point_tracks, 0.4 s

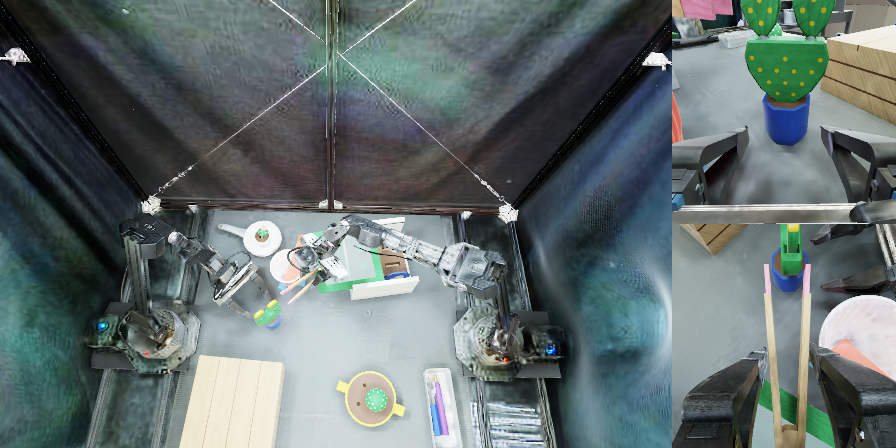R -77 154 1118, -51 70 49, -63 -70 34, 31. L -221 239 1190, 73 68 -9, -67 67 -32, 65. Camera 1220, 2 -43 -90
0: (329.8, 250.9, 1.059)
1: (313.4, 287.5, 1.110)
2: (302.0, 273.7, 1.127)
10: (230.9, 277.8, 1.201)
11: (249.2, 317.4, 1.176)
12: (270.5, 295.9, 1.204)

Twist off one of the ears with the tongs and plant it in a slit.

0: (325.2, 249.4, 1.047)
1: (308.1, 285.8, 1.098)
2: (297.2, 272.8, 1.113)
10: (231.0, 277.8, 1.202)
11: (249.1, 317.5, 1.177)
12: (270.6, 295.7, 1.204)
